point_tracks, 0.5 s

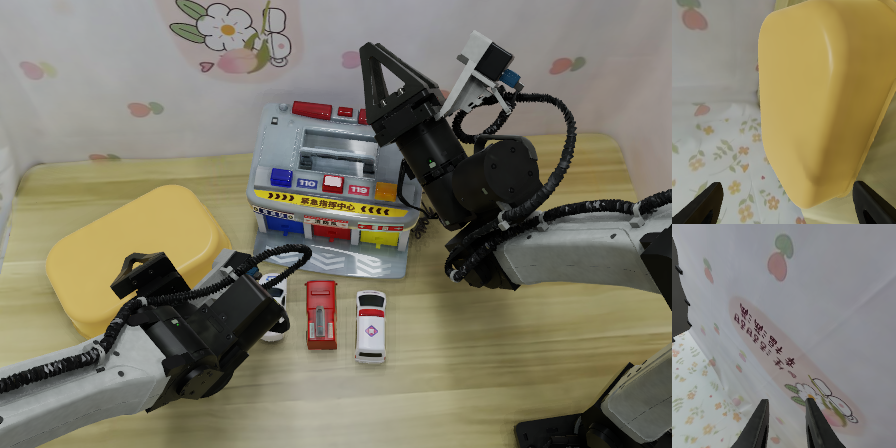R 41 -176 582, -51 -86 -1, 36 -23 90, 26. L -231 79 702, -54 -38 75, 31 74 59, 90. Camera 752, 0 -48 -88
0: (433.8, 154.0, 0.584)
1: (368.5, 54.6, 0.561)
2: (381.6, 56.4, 0.603)
10: (184.8, 336.8, 0.612)
11: (174.3, 314.5, 0.735)
12: (130.2, 255.6, 0.670)

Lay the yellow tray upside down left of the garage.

0: (433.8, 154.0, 0.584)
1: (368.6, 54.6, 0.561)
2: (381.6, 56.4, 0.602)
10: (178.7, 335.0, 0.590)
11: (166.9, 315.5, 0.713)
12: (122.4, 252.9, 0.650)
